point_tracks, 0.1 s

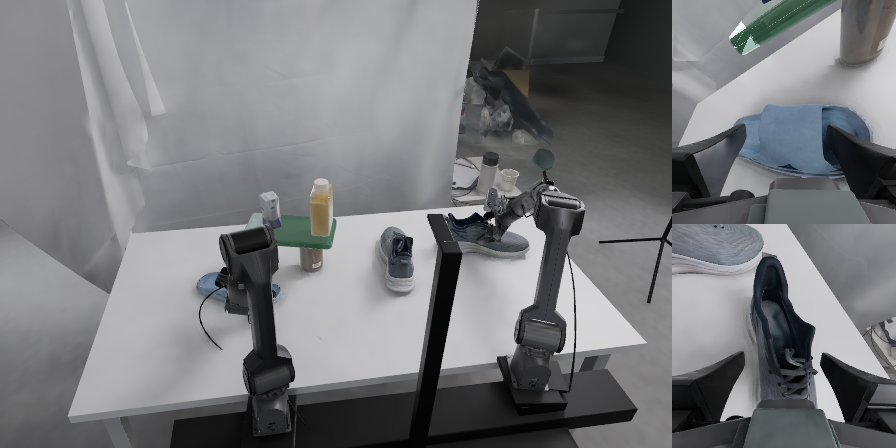R 467 13 1504, -48 44 76, 37 -68 63, 104. L -245 167 1320, -11 -6 99, 88 45 12, 103. Camera 932, 0 -83 -56
0: (513.3, 210.6, 1.413)
1: (480.7, 242.0, 1.465)
2: (487.6, 214.9, 1.543)
10: (243.9, 293.1, 1.201)
11: (267.6, 293.9, 1.327)
12: (227.4, 274.6, 1.312)

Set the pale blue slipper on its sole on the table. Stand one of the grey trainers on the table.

0: (520.7, 203.4, 1.390)
1: (486.5, 234.5, 1.446)
2: (496.0, 208.2, 1.522)
10: (241.6, 295.6, 1.169)
11: (266.8, 296.5, 1.295)
12: (225.2, 276.2, 1.282)
